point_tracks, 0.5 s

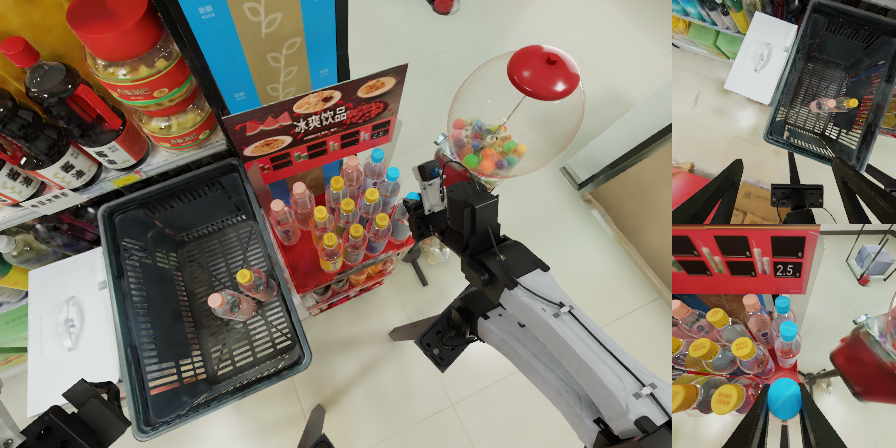R 162 -49 655, -33 -46 82, 91 -39 15, 29. L -297 223 350, -30 3 95, 73 -64 25, 92. Camera 830, 0 -36 -93
0: (448.8, 227.3, 0.556)
1: (402.8, 204.9, 0.651)
2: (422.9, 196.2, 0.658)
10: (-9.2, 514.7, 0.235)
11: (117.1, 384.6, 0.364)
12: (22.9, 464.1, 0.336)

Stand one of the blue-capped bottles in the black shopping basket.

0: (477.7, 195.0, 0.451)
1: (423.6, 163.1, 0.539)
2: (439.9, 157.3, 0.544)
10: (-9.3, 514.7, 0.235)
11: (117.0, 384.6, 0.364)
12: (22.9, 464.1, 0.336)
